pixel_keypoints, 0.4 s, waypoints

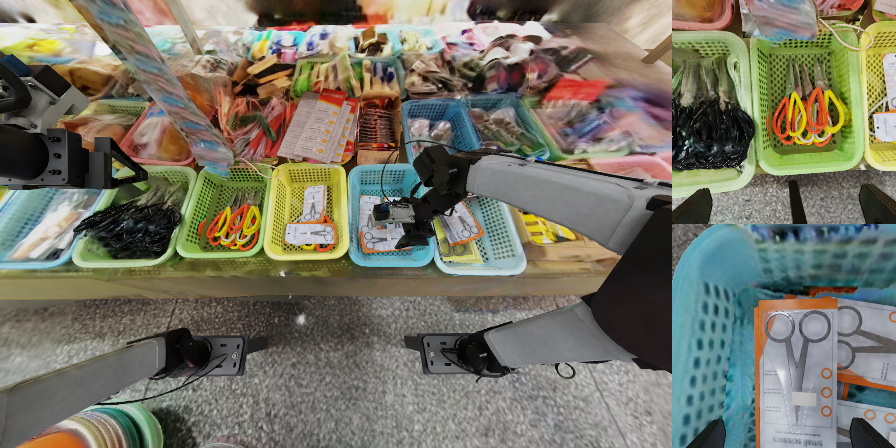R 160 25 536, -39 51 77, -10 -85 52, 75. L -363 -80 323, 2 -1 100, 100 0 -2, 92. Camera 575, -1 -46 -89

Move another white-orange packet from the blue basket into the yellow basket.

R591486538561537552554494526 L146384499311426499244427499
